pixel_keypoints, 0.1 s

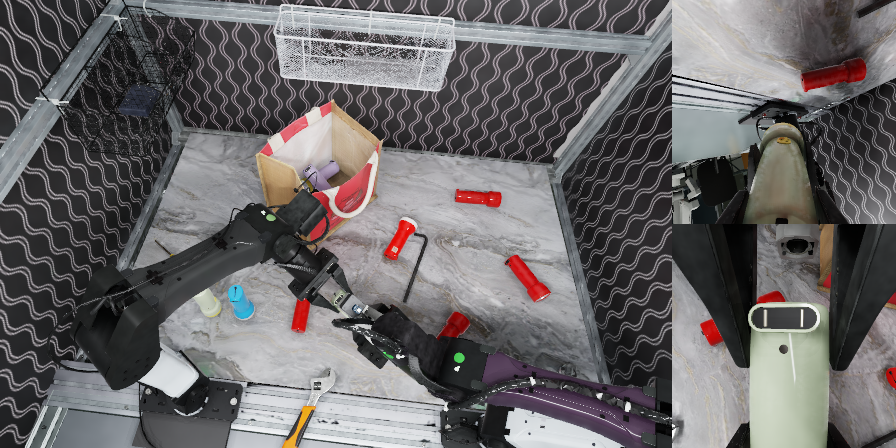R 50 186 752, -49 -18 85, 63 -75 20, 41. L 10 145 741, 65 66 39, 66 -74 14, 39. Camera 884, 2 -53 -85

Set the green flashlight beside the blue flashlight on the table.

R563683501521651505531632497 L463557507510604505499624509
